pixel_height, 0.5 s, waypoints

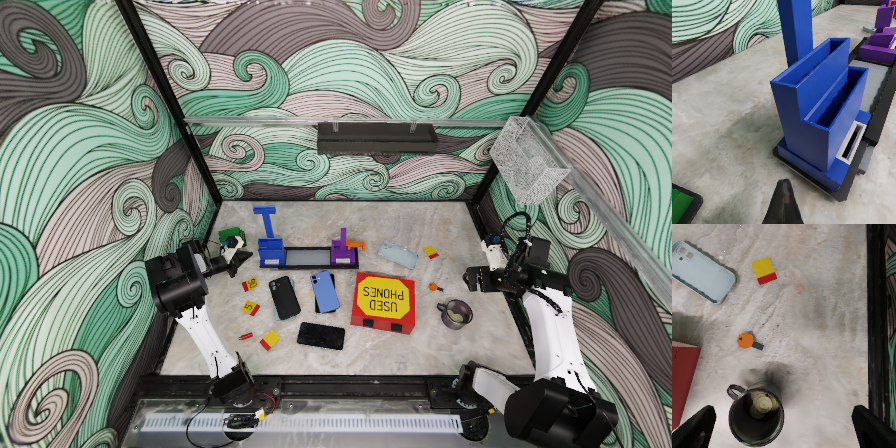R 428 704 384, -2 85 53, 100 -1 6, 93. L -308 844 548, 73 34 59, 61 5 -79, 0. Camera 894, 1 77 64, 100 -1 0

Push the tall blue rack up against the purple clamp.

R482277189 L251255050497502493500
